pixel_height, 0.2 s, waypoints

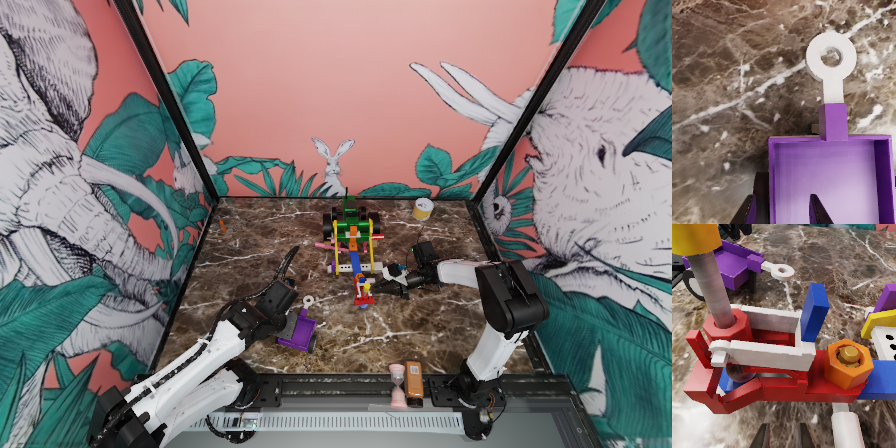R 148 807 394, -92 37 -10, -12 -2 99, 14. L -132 794 283, 14 93 35, 96 -3 -28, 29. Camera 880, 1 77 63, 100 -2 0

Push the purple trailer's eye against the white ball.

R378289073500500500499 L284320092501498503499
